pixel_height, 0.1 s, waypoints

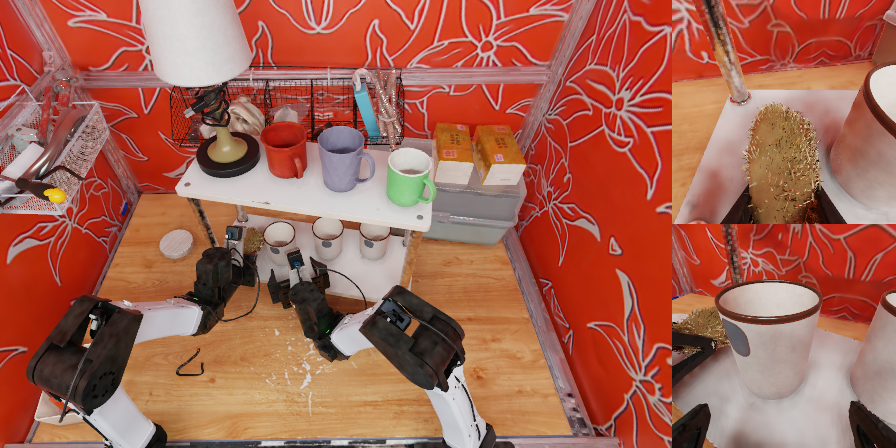R -110 779 520, -35 18 92, 93 -2 35, 93. L -227 779 563, 16 39 90, 98 1 -18, 36. Camera 882, -1 76 64, 100 1 0

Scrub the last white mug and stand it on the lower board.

R294272118503499503501 L249257090502503499490
